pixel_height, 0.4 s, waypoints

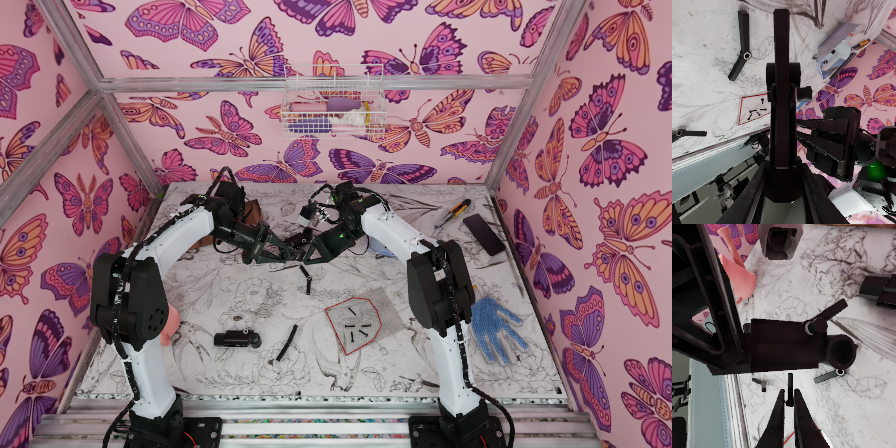R -74 754 484, -74 65 -17, 38 61 70, 7. L -131 720 478, 82 56 -9, 48 -60 64, 30. Camera 884, 0 78 62, 100 1 0

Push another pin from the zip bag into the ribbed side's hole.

R308259130500500500493 L285254164500500500470
